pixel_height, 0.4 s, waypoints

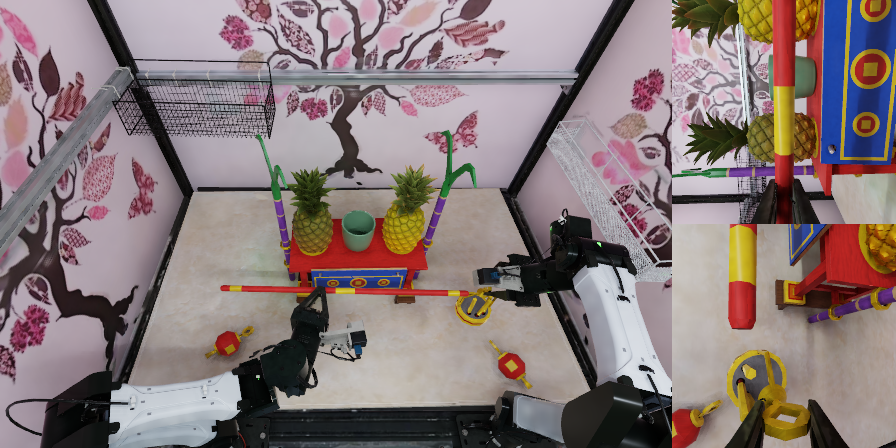R 339 666 370, -49 82 31, 0 -35 94, 32. L -29 644 339, 26 1 97, -3 100 0, 11. Camera 880, 0 77 63, 100 0 0

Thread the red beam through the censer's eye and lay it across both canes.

R485298224499502506468 L321294237500500500489
